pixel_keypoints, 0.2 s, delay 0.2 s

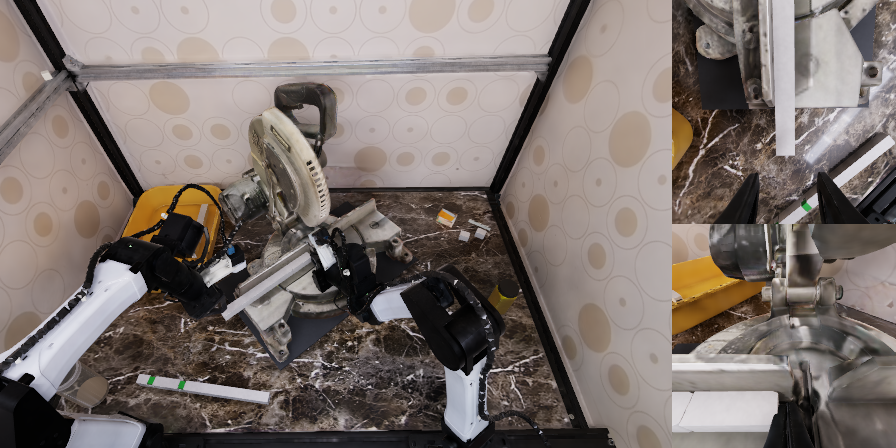R -55 84 947, -61 -32 73, 76 -49 42, 0. L -254 161 795, 24 46 85, 64 58 -50, 44. Camera 882, -1 -64 -77

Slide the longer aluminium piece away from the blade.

R507580492474552493480546493 L347586500389631498372597502
